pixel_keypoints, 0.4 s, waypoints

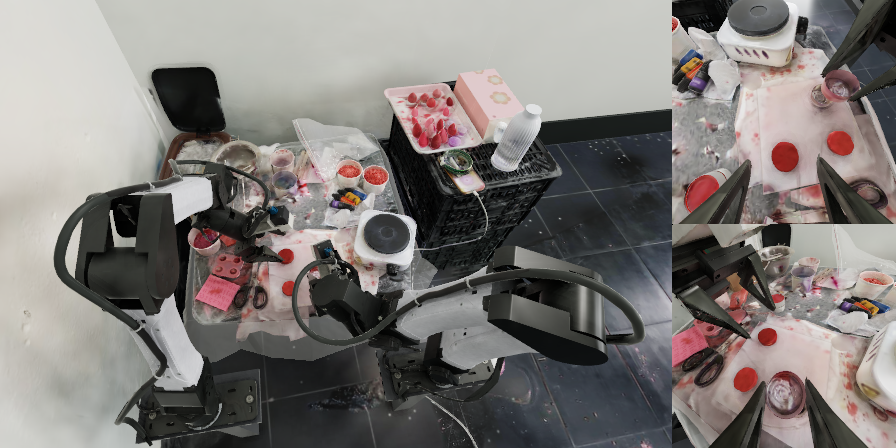R -36 104 780, -44 -35 82, 87 -38 31, 37. L -128 48 825, 70 41 59, -3 84 -55, 63. Camera 775, 0 -54 -84

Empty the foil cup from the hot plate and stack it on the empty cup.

R512623519478587522499571516 L399500509442555509447512505
